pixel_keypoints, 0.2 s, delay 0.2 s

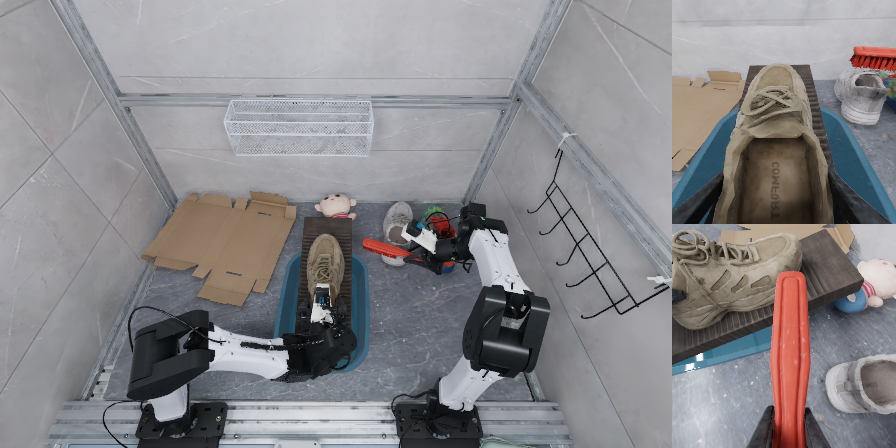R 196 88 848, -71 21 68, 34 -74 58, 19. L -31 192 821, 2 -60 80, 100 3 0, 71. Camera 899, 1 -65 -76

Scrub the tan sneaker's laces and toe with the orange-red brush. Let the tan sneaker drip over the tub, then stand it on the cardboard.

R623561546581568552583560538 L485671500497610500479609500
